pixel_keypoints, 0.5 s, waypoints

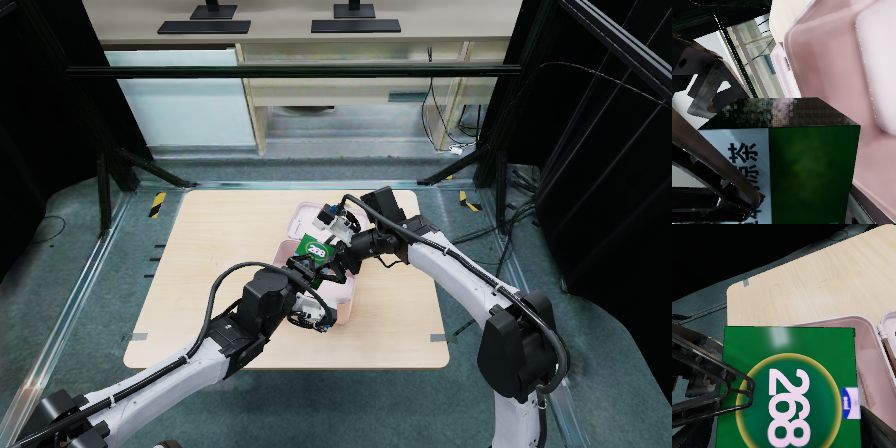R -32 79 782, -83 31 46, 23 -56 79, 92. L -71 100 769, 35 -41 84, -42 73 53, 72. Camera 866, -1 -64 -77

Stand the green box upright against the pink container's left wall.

R533531501480579502493532502 L440616496460585494475547497
